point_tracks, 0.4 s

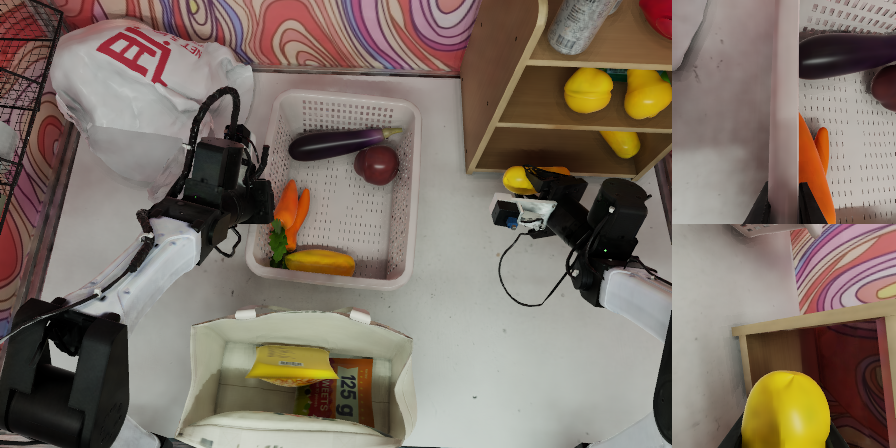R 312 -73 904, -38 -61 69, 15 -78 -60, 36. L -121 -48 903, 28 -19 94, 96 0 -29, 15. Camera 905, 1 -39 -92
0: (574.4, 224.4, 0.821)
1: (518.8, 193.8, 0.921)
2: (531.0, 165.9, 0.888)
10: (228.5, 206.5, 0.791)
11: (272.3, 194.6, 0.898)
12: (252.9, 194.9, 0.908)

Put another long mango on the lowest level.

0: (569.7, 203.0, 0.860)
1: (517.0, 171.1, 0.954)
2: (527.5, 146.9, 0.920)
10: (228.5, 206.4, 0.791)
11: (270.7, 194.6, 0.899)
12: (254.4, 194.9, 0.908)
